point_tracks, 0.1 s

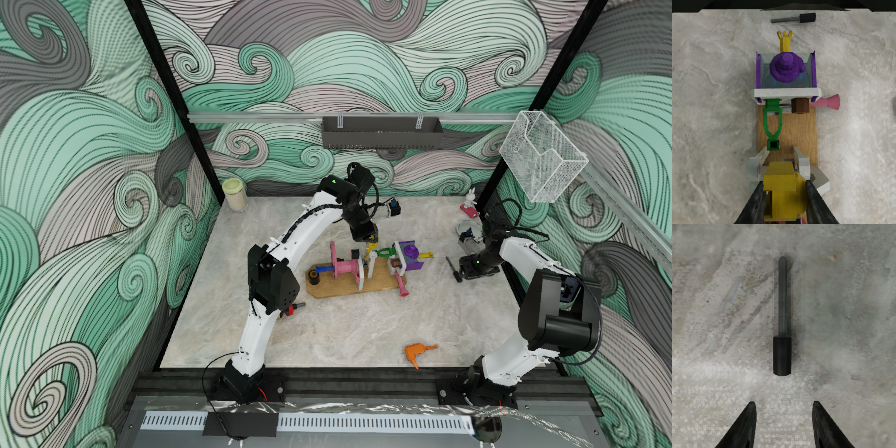R 432 163 900, -3 48 88, 99 -13 11, 40. L 111 36 811, 51 50 70, 14 75 -64, 30. Camera 861, 0 -65 -76
0: (486.1, 260.5, 0.794)
1: (458.8, 275.0, 0.896)
2: (475.8, 272.2, 0.903)
10: (354.5, 215.0, 0.728)
11: (375.3, 242.9, 0.795)
12: (371.5, 229.9, 0.827)

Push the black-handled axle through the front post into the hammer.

0: (485.3, 260.4, 0.797)
1: (458.1, 274.8, 0.899)
2: (475.1, 272.0, 0.906)
10: (354.5, 214.8, 0.727)
11: (374.1, 238.6, 0.804)
12: (372.6, 233.4, 0.817)
